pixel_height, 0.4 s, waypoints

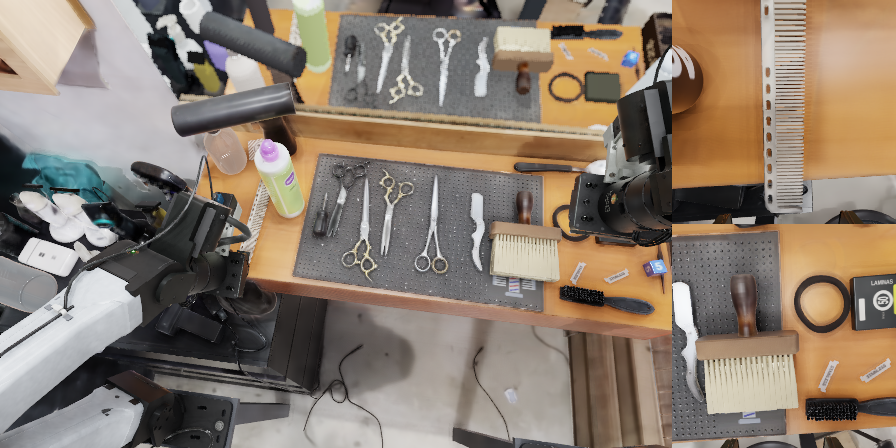R 296 534 230, 9 95 31, 98 -2 -21, 40. L -220 659 208, 6 94 33, 98 0 -20, 49. Camera 714, -7 92 39, 100 7 0

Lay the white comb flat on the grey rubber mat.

R593211191503500501501 L230268055500500500499
